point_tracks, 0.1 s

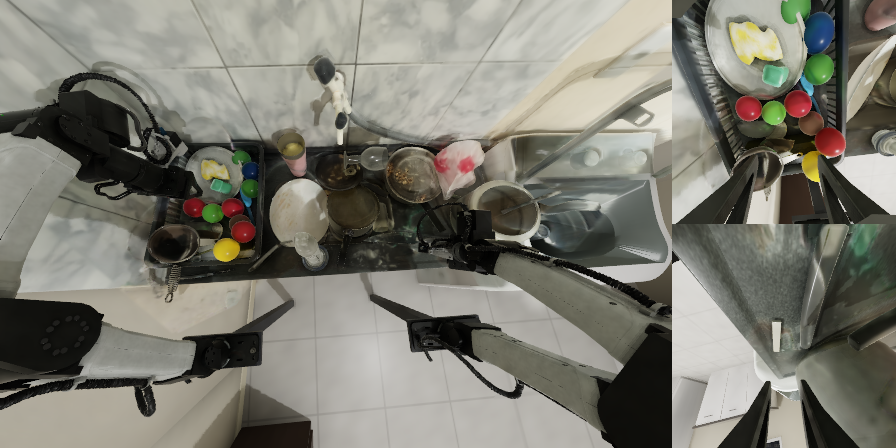R 390 90 609, 38 13 92, 10 -99 10, 29. L -389 -86 486, -2 12 99, 99 11 0, 63. Camera 666, 3 -27 -96
0: (465.6, 252.1, 0.500)
1: (456.0, 259.5, 0.607)
2: (456.6, 244.1, 0.612)
10: (137.7, 172.5, 0.367)
11: (201.5, 192.4, 0.486)
12: (169.7, 188.9, 0.486)

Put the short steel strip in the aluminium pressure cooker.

0: (456.1, 251.6, 0.536)
1: (449.2, 260.4, 0.641)
2: (449.0, 246.1, 0.649)
10: (137.7, 172.5, 0.366)
11: (201.7, 192.4, 0.486)
12: (169.6, 188.8, 0.486)
